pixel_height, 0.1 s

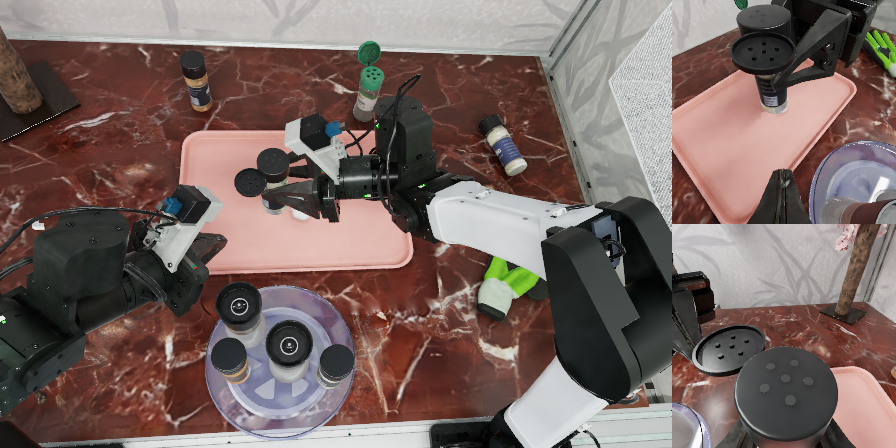R -31 550 329, -98 21 1, 2 2 100, 37. L -96 557 240, 61 50 61, 72 -2 -70, 0. Camera 711, 9 89 44, 100 -10 0

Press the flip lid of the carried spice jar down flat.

R272183165501498501463 L219230178508500494500
